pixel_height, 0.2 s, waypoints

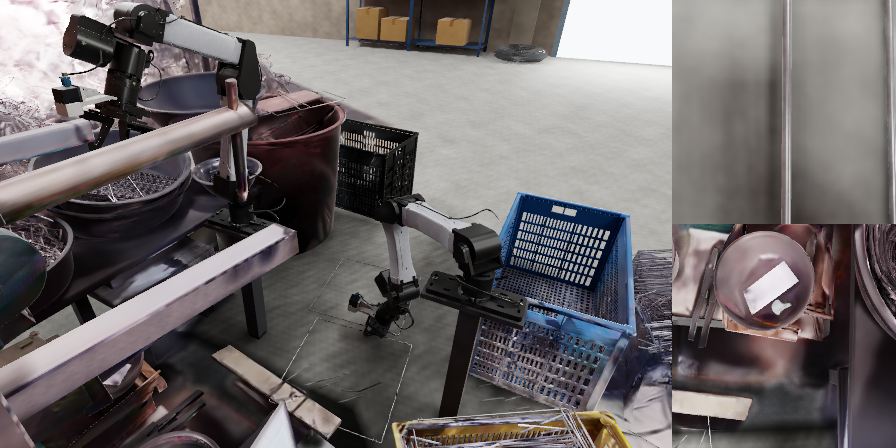R -428 297 756, -24 88 -42, -87 0 49, 95. L 96 993 963, -48 86 16, 37 4 93, 4. Camera 1013, 0 52 85, 100 0 0

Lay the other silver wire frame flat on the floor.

R111150716 L369334015500501497496
